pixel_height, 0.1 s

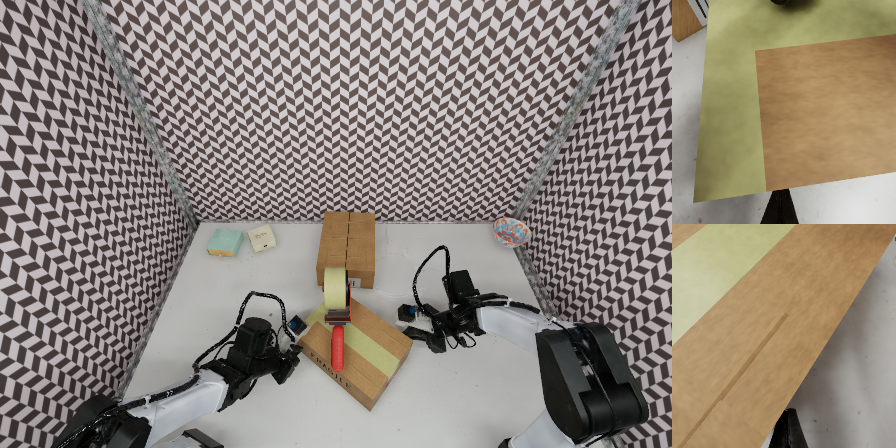R 165 789 371, -71 70 8, 8 -3 100, 0. L -106 808 343, 55 68 50, 67 1 -75, 0. Camera 856, -1 72 70, 100 1 0

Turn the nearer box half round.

R405347066497514502500 L306336064503521495501
